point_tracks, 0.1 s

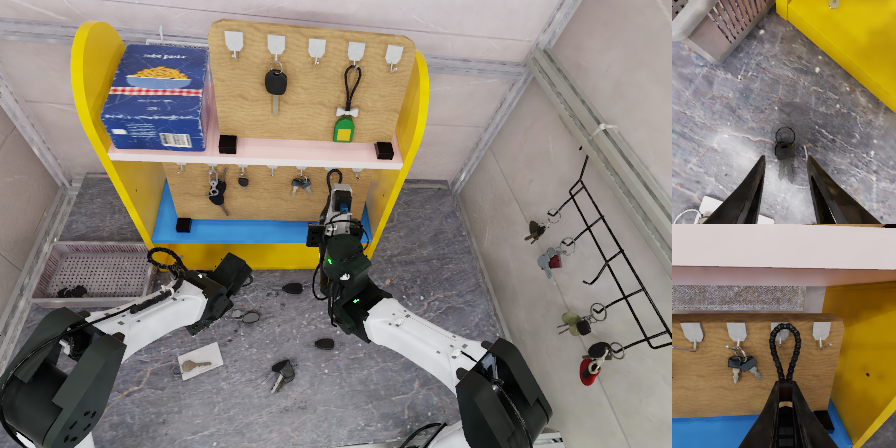R -7 -44 733, -4 -82 57, 99 5 14, 13. L -309 200 836, -42 27 87, 70 -51 50, 41. Camera 861, 14 -57 -81
0: (335.0, 253.9, 0.665)
1: (324.5, 201.8, 0.731)
2: (340.8, 202.7, 0.736)
10: (207.3, 307.4, 0.732)
11: (212.6, 302.8, 0.851)
12: (189.3, 319.4, 0.821)

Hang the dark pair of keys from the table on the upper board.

0: (333.1, 252.8, 0.669)
1: (323.1, 201.2, 0.735)
2: (336.8, 201.8, 0.739)
10: (207.8, 307.8, 0.748)
11: (213.1, 303.7, 0.867)
12: (189.6, 320.3, 0.836)
